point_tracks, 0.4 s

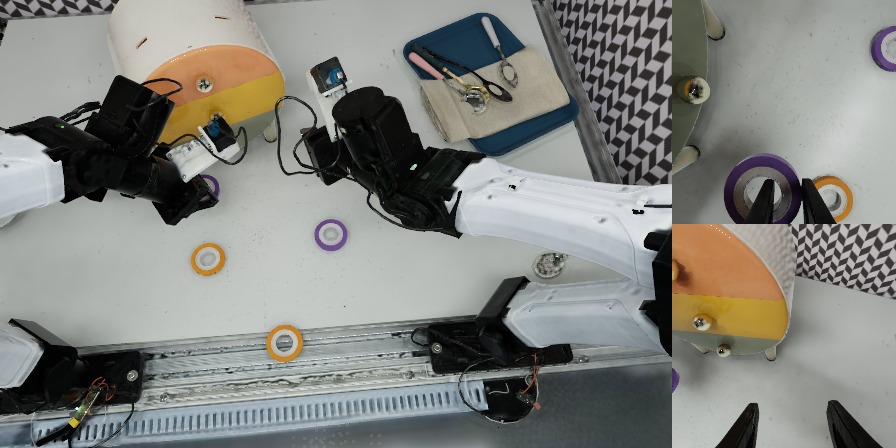R -18 -137 666, -45 -47 75, 85 -48 21, 52. L -196 -43 711, 36 14 92, 59 73 -34, 19. Camera 713, -1 -42 -91
0: (365.9, 158.0, 0.575)
1: (301.1, 138.1, 0.658)
2: (344.8, 115.7, 0.673)
10: (148.0, 177.5, 0.601)
11: (212.6, 204.8, 0.705)
12: (199.7, 186.6, 0.718)

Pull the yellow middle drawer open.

0: (334.8, 167.7, 0.583)
1: (275.1, 140.2, 0.662)
2: (319.5, 119.4, 0.676)
10: (91.5, 155.8, 0.548)
11: (173.6, 186.5, 0.649)
12: (163.0, 168.5, 0.662)
